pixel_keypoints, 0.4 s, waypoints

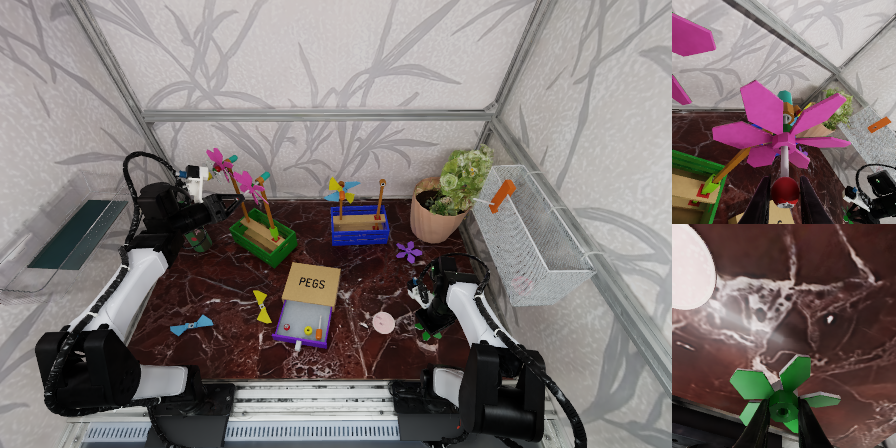R 267 289 811, 1 65 76, 89 -35 29, 20. L -259 -66 754, 70 -42 58, 62 -4 -78, 18. Camera 878, 0 -65 -76

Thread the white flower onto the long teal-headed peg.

R605626500591655504596650496 L359488503405460513402461494
